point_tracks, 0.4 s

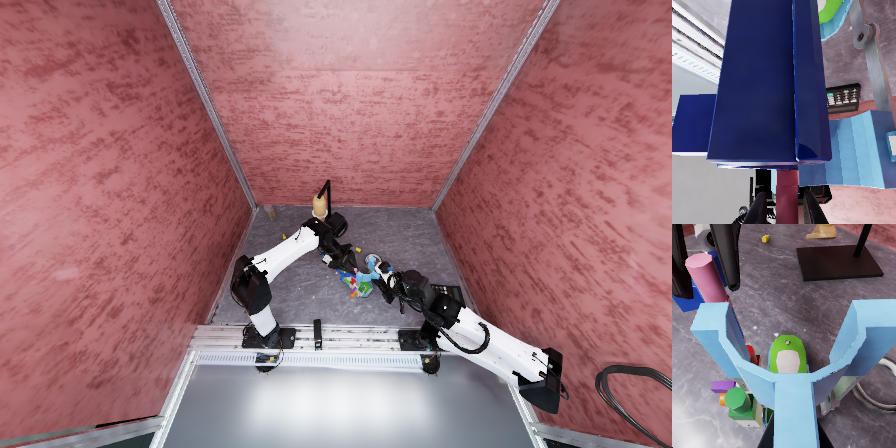R 154 216 730, -63 -13 76, 67 -57 47, 14. L 68 172 704, 65 70 30, 48 -68 56, 22. Camera 873, 1 -64 -77
0: (403.8, 292.0, 0.638)
1: (373.1, 282.7, 0.722)
2: (378.2, 276.5, 0.738)
10: (333.2, 248.8, 0.668)
11: (356.4, 265.4, 0.715)
12: (351.7, 274.6, 0.692)

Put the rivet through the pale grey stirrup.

0: (402.8, 292.4, 0.638)
1: (373.0, 282.2, 0.724)
2: (375.9, 278.4, 0.733)
10: (319.2, 239.6, 0.656)
11: (344.3, 254.4, 0.714)
12: (337.7, 266.7, 0.684)
